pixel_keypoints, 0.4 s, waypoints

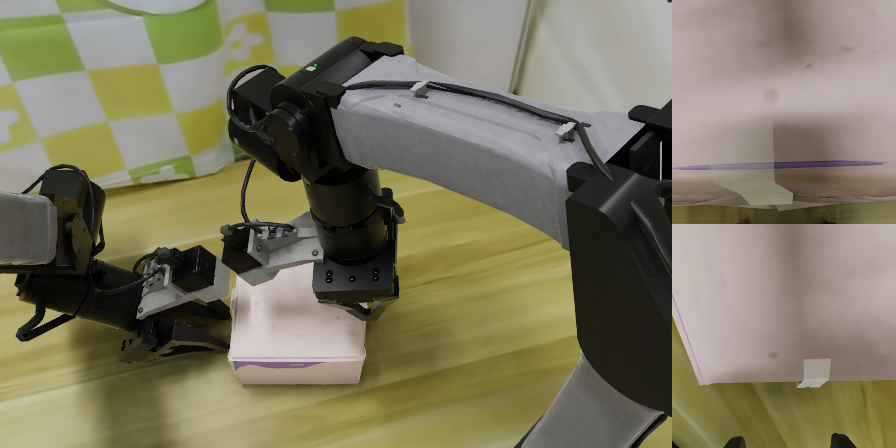R 28 62 715, 15 58 80, 4 -81 58, 40. L -120 107 795, 82 33 47, -2 83 -55, 36. Camera 726, 0 -57 -82

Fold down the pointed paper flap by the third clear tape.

R542486506530640508530563505 L270603504376697502382619507
